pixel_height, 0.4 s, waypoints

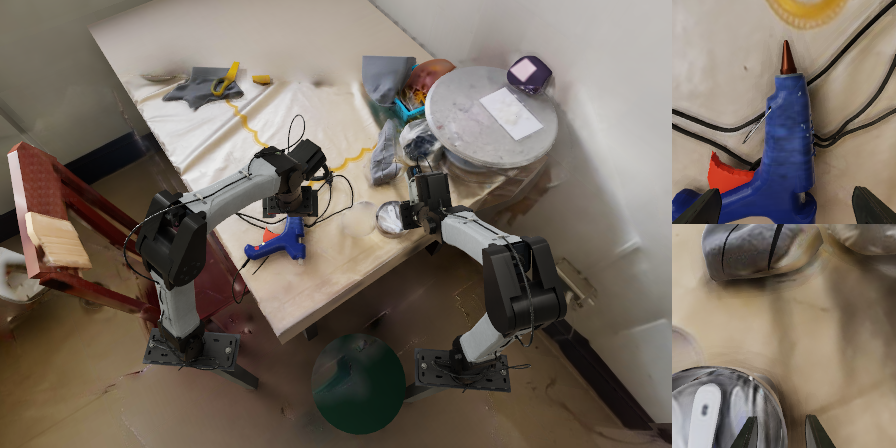R 198 910 510, -12 81 57, 98 -1 22, 31. L -105 870 481, -3 99 17, 100 2 4, 82. Camera 956, 0 89 46, 100 0 0

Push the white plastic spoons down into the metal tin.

R411211044499498501499 L293210092502499499501
